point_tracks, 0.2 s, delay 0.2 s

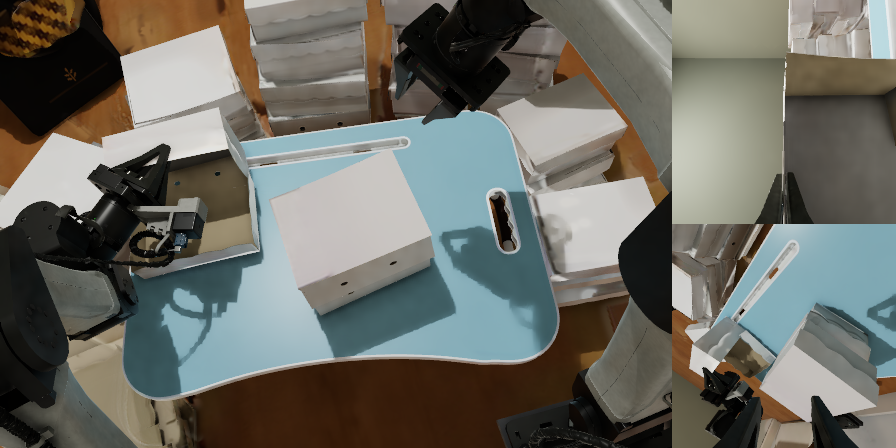R 90 -134 588, -31 35 89, 73 69 -2, 36. L -235 -96 725, 48 -82 32, 13 43 89, 2. Camera 697, -13 -43 -89
0: (476.1, 29.6, 0.482)
1: (398.8, 85.2, 0.589)
2: (435.8, 119.8, 0.588)
10: (109.1, 225.8, 0.686)
11: (166.8, 158.1, 0.735)
12: (159.9, 149.1, 0.715)

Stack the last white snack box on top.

0: (473.3, 31.1, 0.480)
1: (396.8, 86.8, 0.587)
2: (433.9, 121.2, 0.586)
10: (111.7, 224.1, 0.688)
11: (168.3, 156.2, 0.737)
12: (161.9, 147.8, 0.718)
